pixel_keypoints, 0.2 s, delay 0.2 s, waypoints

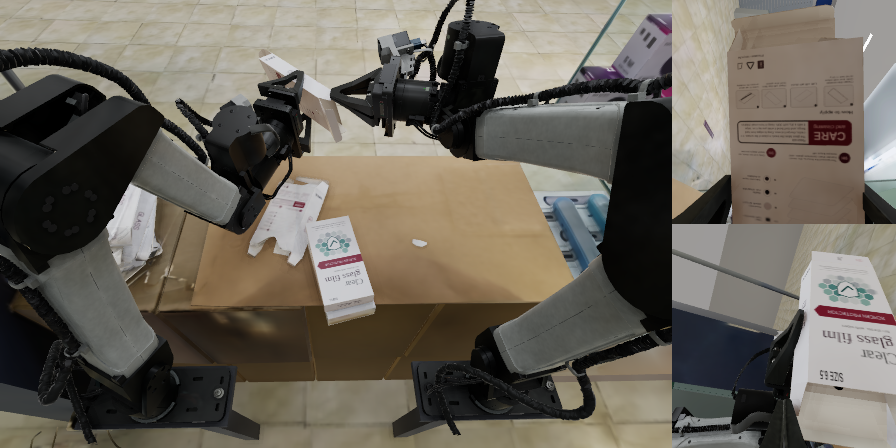R 4 -195 505, -95 -19 24, 17 31 93, 0. L -59 -218 583, 39 -81 44, -9 -51 -86, 81. Camera 555, 2 -58 -82

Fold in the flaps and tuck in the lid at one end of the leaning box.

R580327527500311529503324527 L431384500460274502470342495
